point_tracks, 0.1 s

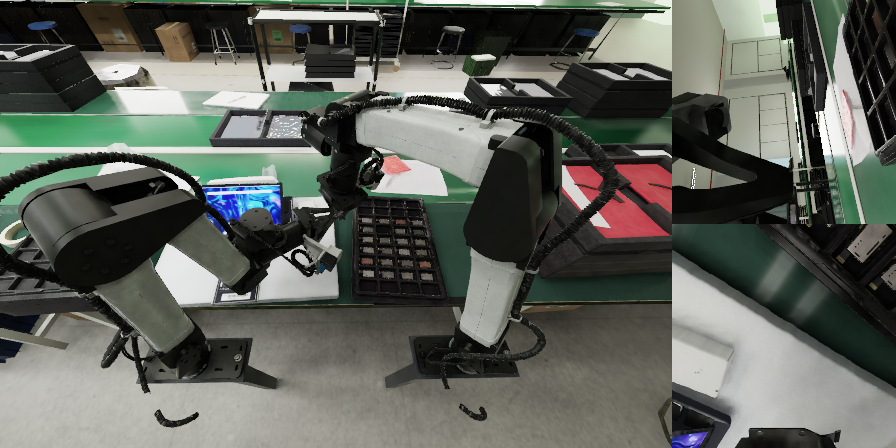R 4 -31 555, -9 56 82, 58 70 -42, 28. L -11 -21 556, 82 -43 38, -9 56 83, 22. Camera 558, 1 -62 -79
0: (343.8, 174.2, 0.456)
1: (332.2, 204.6, 0.565)
2: (343.8, 218.0, 0.545)
10: (287.0, 238.0, 0.510)
11: (330.9, 220.4, 0.573)
12: (332.2, 210.1, 0.538)

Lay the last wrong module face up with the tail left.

0: (341.8, 174.9, 0.455)
1: (331.3, 205.7, 0.562)
2: (341.7, 218.0, 0.544)
10: (287.0, 238.2, 0.510)
11: (330.9, 220.5, 0.574)
12: (332.2, 210.1, 0.538)
